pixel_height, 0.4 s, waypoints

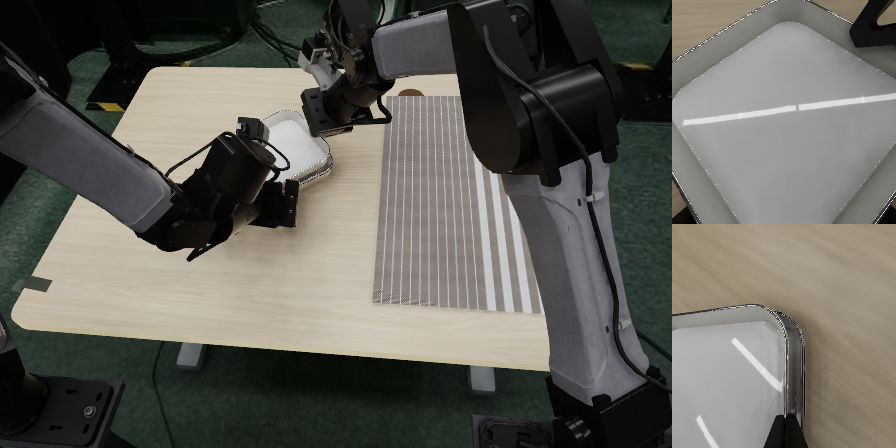R -60 512 598, -49 79 36, 81 27 52, 2. L -139 544 497, 16 59 79, 98 1 -20, 92. Camera 567, -4 79 61, 100 5 0

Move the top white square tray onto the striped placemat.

R310117081499499507498 L265190022500500500500
